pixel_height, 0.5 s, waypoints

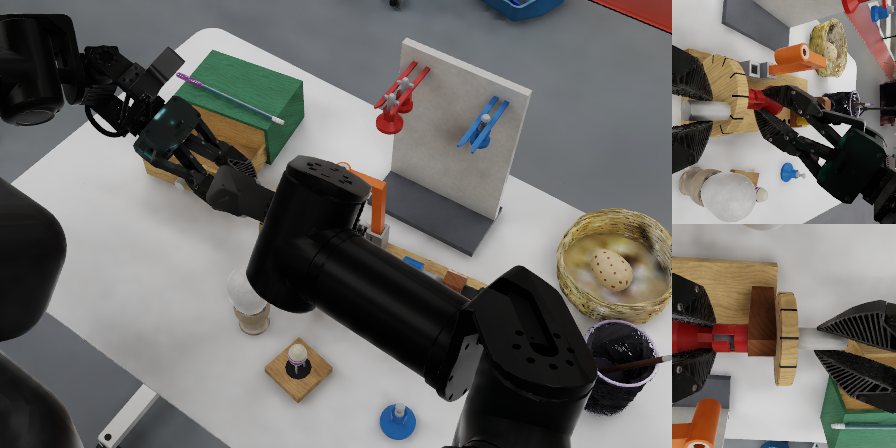R -13 867 615, 4 83 56, 39 -53 75, 19. L -117 843 653, 75 53 -39, -46 0 -89, 19. Camera 967, 0 81 59, 100 0 0

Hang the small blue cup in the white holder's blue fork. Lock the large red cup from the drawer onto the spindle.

R327232099501500501515 L247203120500500500481
